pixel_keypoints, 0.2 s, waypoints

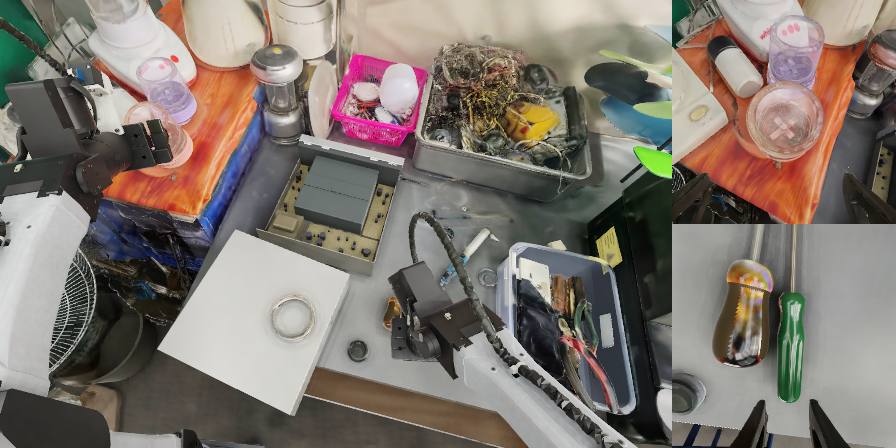R 141 218 630, 1 37 93, 100 3 -2, 32. L -336 -141 570, -17 -42 89, 98 -20 9, 93. Camera 699, 1 -51 -86

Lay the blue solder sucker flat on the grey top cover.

R593669507562671508593674507 L269400500335365500265383500
